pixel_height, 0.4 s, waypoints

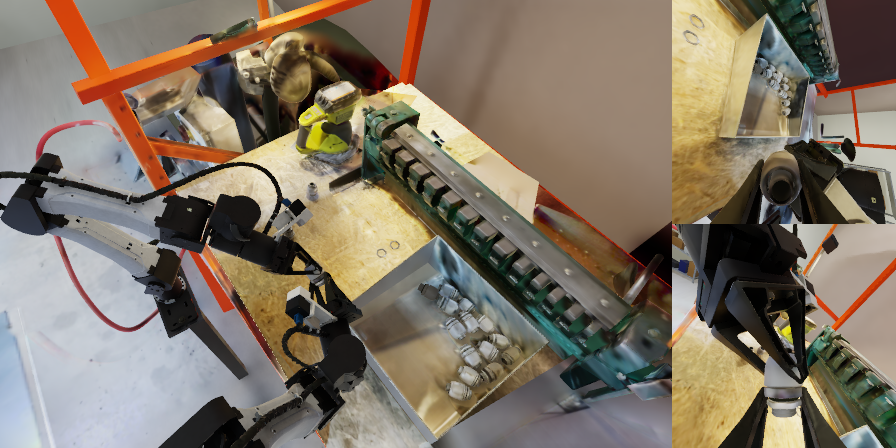R -23 670 316, -26 1 97, 80 -56 22, 31. L -39 656 336, 88 45 -15, 35 -84 -42, 31. Camera 875, 1 83 56, 100 -1 0

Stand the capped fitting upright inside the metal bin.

R322286206500500500515 L313269221500500500469
